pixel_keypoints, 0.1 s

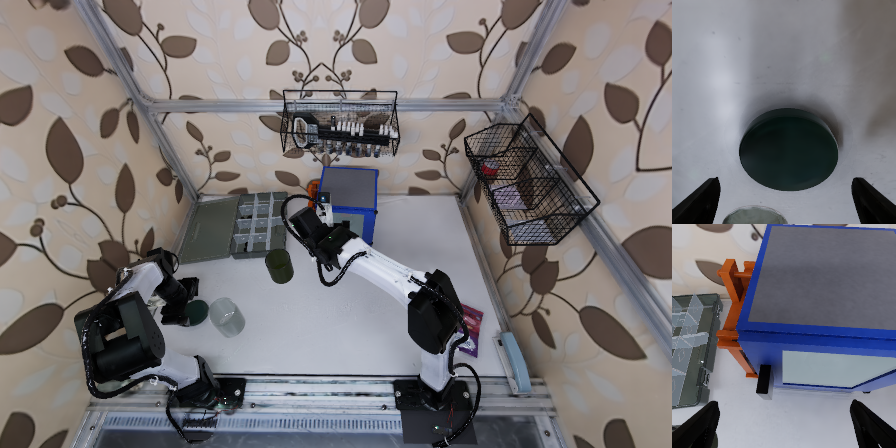R -28 3 859, 5 -30 95, 100 2 -4, 94. L -451 262 888, 3 63 78, -5 -78 63, 94. Camera 895, -2 -63 -78

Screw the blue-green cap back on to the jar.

R481548485456528472496520499 L339601511361600513351656507
